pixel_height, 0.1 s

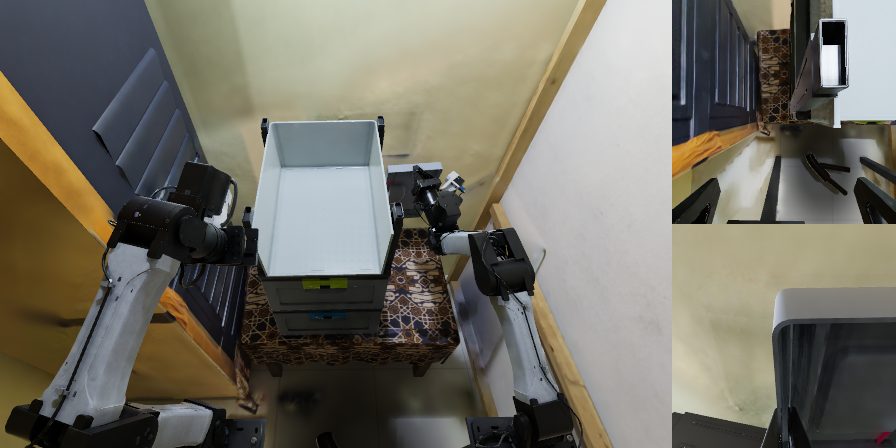R 233 708 771, -26 -21 94, -1 98 22, 6. L -214 544 370, -2 89 45, 100 2 1, 95. Camera 1103, -1 78 62, 100 1 0

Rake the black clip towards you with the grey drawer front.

R417168401501500500494
